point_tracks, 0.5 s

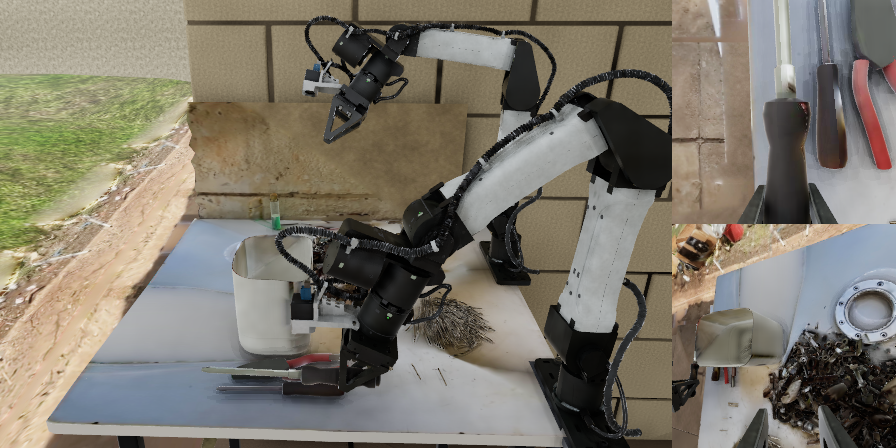R -13 -177 1099, -59 80 -8, -2 9 100, 31. L 14 209 754, -42 83 37, 6 -38 92, 26. Camera 546, 0 -92 -38
0: (364.8, 88.4, 1.109)
1: (329.6, 132.2, 1.074)
2: (329.4, 138.5, 1.125)
10: (385.9, 308.5, 0.710)
11: (347.2, 366.3, 0.775)
12: (345.8, 387.4, 0.733)

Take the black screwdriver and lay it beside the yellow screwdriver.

0: (362.9, 94.5, 1.120)
1: (331.2, 141.6, 1.090)
2: (332.2, 146.9, 1.142)
10: (389.5, 313.8, 0.714)
11: (352.5, 377.3, 0.768)
12: (352.0, 386.7, 0.749)
